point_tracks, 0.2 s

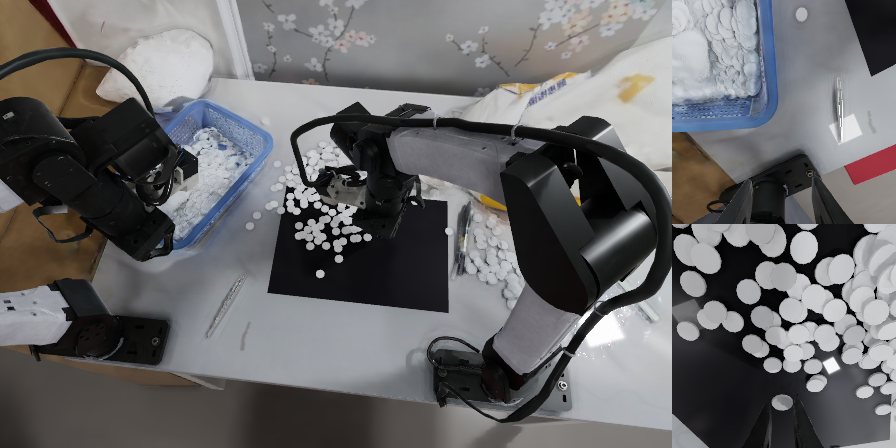R 74 7 742, 2 45 89, 41 -81 41, 14. L -257 23 617, 6 38 92, 80 53 -27, 39. Camera 704, -1 -44 -90
0: (385.6, 191.6, 0.635)
1: (375.8, 236.5, 0.735)
2: (383.2, 220.3, 0.749)
10: (108.6, 204.2, 0.506)
11: (169.2, 251.7, 0.609)
12: (140.1, 229.1, 0.625)

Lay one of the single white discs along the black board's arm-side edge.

0: (385.7, 208.8, 0.623)
1: (375.7, 250.5, 0.724)
2: (383.3, 236.6, 0.736)
10: (108.9, 204.3, 0.506)
11: (169.6, 252.0, 0.609)
12: (140.1, 229.0, 0.625)
